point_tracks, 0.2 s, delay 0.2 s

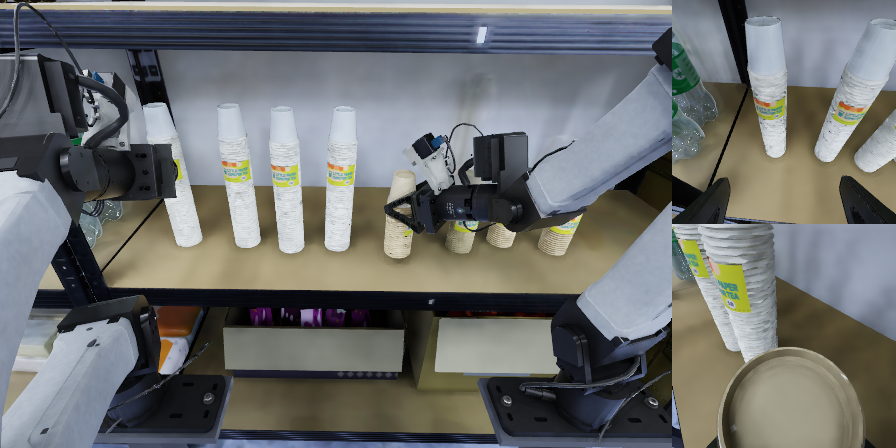R 112 -37 642, -74 -3 67, 61 -43 66, 51. L -271 -74 506, -7 -17 98, 100 -4 6, 78. Camera 430, 1 -84 -53
0: (463.6, 203.0, 0.562)
1: (387.9, 211.4, 0.618)
2: (407.5, 195.9, 0.665)
10: (93.9, 173.8, 0.387)
11: (180.1, 170.5, 0.509)
12: (108.9, 172.5, 0.502)

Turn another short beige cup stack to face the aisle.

0: (455.8, 202.6, 0.548)
1: (391.6, 198.7, 0.639)
2: (420.2, 190.9, 0.666)
10: (94.2, 173.9, 0.388)
11: (180.4, 170.7, 0.509)
12: (109.0, 172.6, 0.503)
